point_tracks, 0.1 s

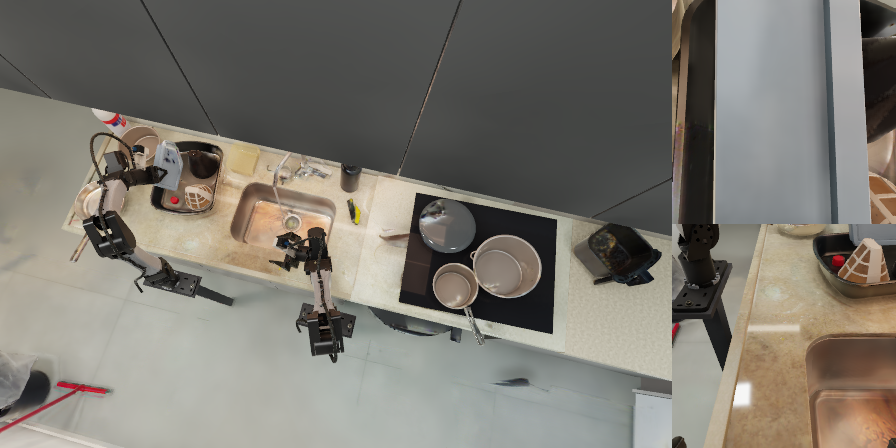R -213 91 1351, -92 -11 37, 24 -92 31, 89. L -693 -200 1484, 31 -27 91, 94 -3 -33, 50. Camera 1477, 0 -30 -95
0: (306.2, 254.3, 1.307)
1: (271.9, 264.0, 1.334)
2: (280.5, 235.4, 1.368)
10: (135.2, 177.8, 1.374)
11: (166.6, 172.2, 1.472)
12: (152.4, 173.6, 1.495)

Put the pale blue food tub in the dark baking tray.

0: (306.2, 254.3, 1.307)
1: (271.9, 264.1, 1.334)
2: (280.5, 235.4, 1.368)
10: (137.7, 178.8, 1.395)
11: (163.9, 173.0, 1.500)
12: (157.8, 173.5, 1.509)
